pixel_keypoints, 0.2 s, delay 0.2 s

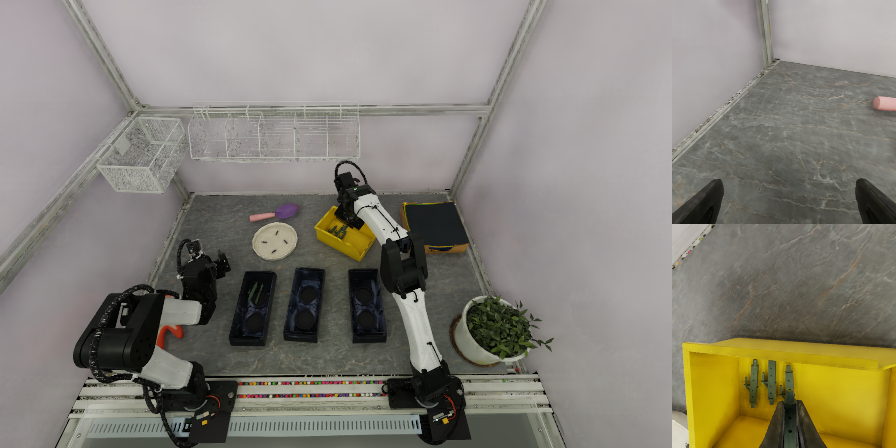R 50 -8 1021, -2 27 96, 84 53 -13, 10. L -429 111 919, -39 -48 79, 92 -29 27, 92. Camera 877, -1 -63 -78

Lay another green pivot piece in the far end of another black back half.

R518476437510495439515499442 L371585500387542500352559500
